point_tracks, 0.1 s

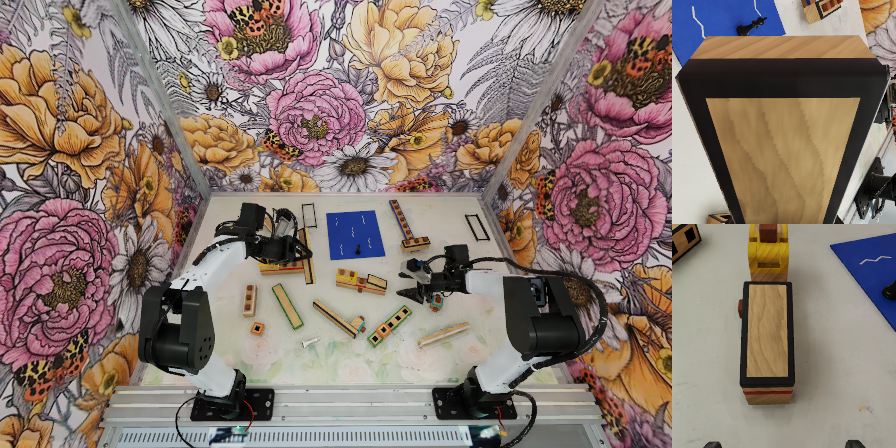R 202 186 904, -83 15 54, 23 -78 59, 58. L -87 88 832, 79 22 57, 61 -23 -76, 31. Camera 866, 1 -64 -77
0: (441.1, 282.2, 0.840)
1: (400.1, 295.6, 0.882)
2: (402.7, 273.0, 0.927)
10: (266.4, 247.8, 0.764)
11: (310.3, 253.7, 0.813)
12: (300.8, 256.4, 0.852)

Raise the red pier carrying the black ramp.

0: (436.8, 283.1, 0.843)
1: (396.0, 297.5, 0.879)
2: (398.1, 275.1, 0.927)
10: (266.4, 247.8, 0.764)
11: (307.3, 254.5, 0.825)
12: (303.6, 255.6, 0.840)
